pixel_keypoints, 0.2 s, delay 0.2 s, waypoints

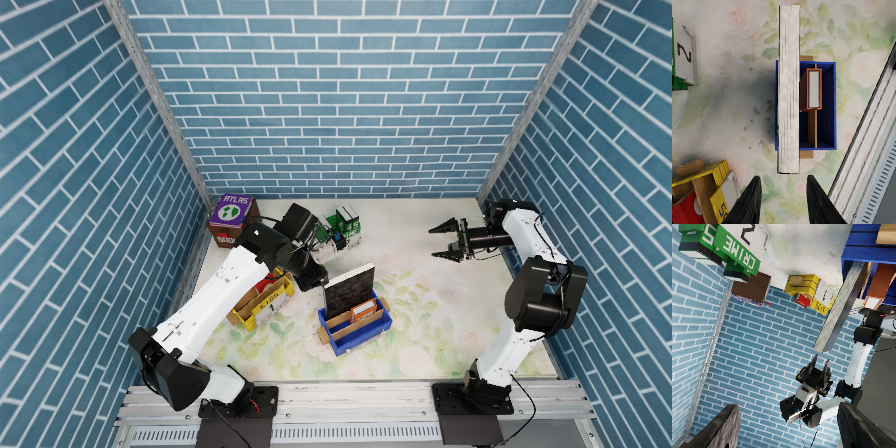R 274 52 797, -93 14 33, 1 94 -35, 64. L -36 133 718, 45 44 78, 46 63 -62, 32. Camera 895, 1 -65 -76

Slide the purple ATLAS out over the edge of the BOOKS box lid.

R645520499596505501600552498 L458556497490594493480567500
